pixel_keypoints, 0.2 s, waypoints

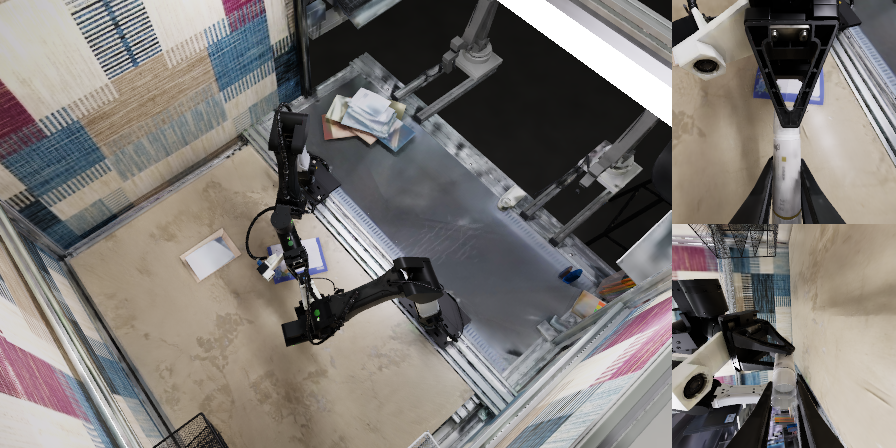R -90 164 1444, 35 90 -27, -3 30 95, 24. L -71 214 1426, -22 -23 95, 93 -33 14, 24. Camera 1491, 0 -45 -89

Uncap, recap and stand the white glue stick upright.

R455533497469588500470591493 L483637499480608498469614499
